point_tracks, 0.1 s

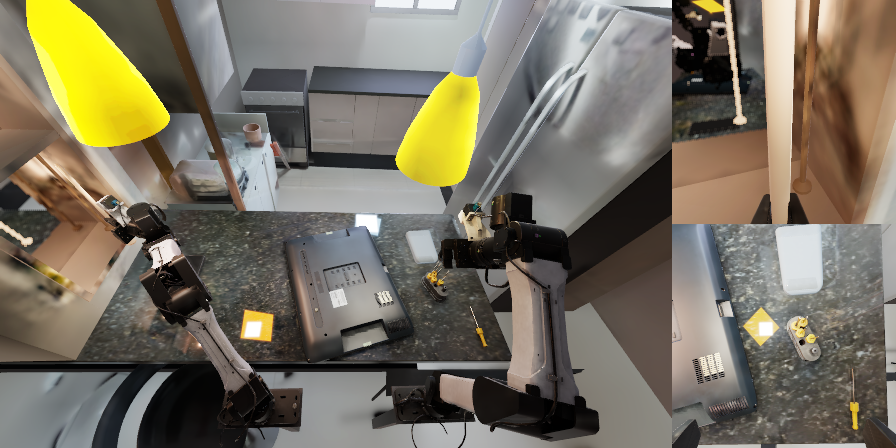R 315 83 644, -3 22 98, 100 2 3, 95. L -708 -15 796, -96 -23 16, 28 -72 63, 10. Camera 838, 3 -65 -76
0: (489.6, 251.5, 0.527)
1: (437.9, 256.5, 0.642)
2: (482.5, 257.1, 0.645)
10: (142.5, 228.1, 0.777)
11: (114.5, 215.7, 0.806)
12: (106.3, 222.6, 0.786)

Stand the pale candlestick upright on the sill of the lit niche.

0: (489.6, 251.5, 0.526)
1: (437.9, 256.5, 0.642)
2: (482.5, 257.1, 0.645)
10: (125.4, 237.1, 0.753)
11: (92.8, 227.5, 0.772)
12: (87.3, 232.5, 0.759)
